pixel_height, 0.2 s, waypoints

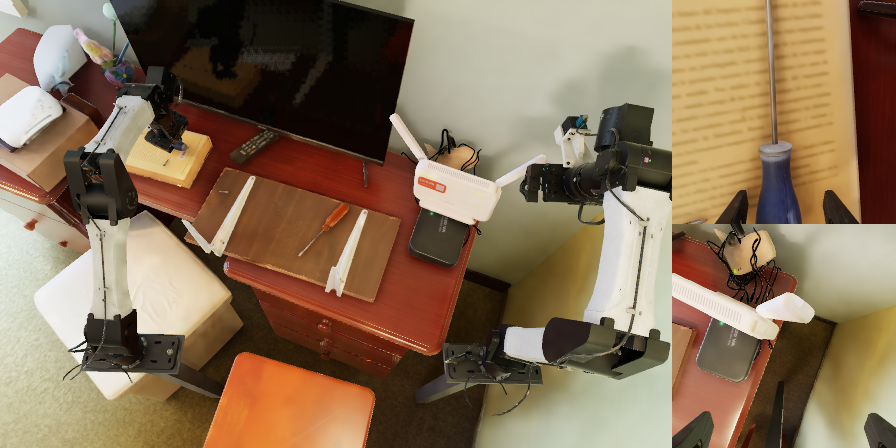R 415 655 424, 0 89 45, 100 2 -4, 95. L -432 895 725, -16 95 28, 42 -20 89, 49. Camera 962, 1 88 47, 100 -1 0

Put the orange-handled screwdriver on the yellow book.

R549189308 L168135122499508500499
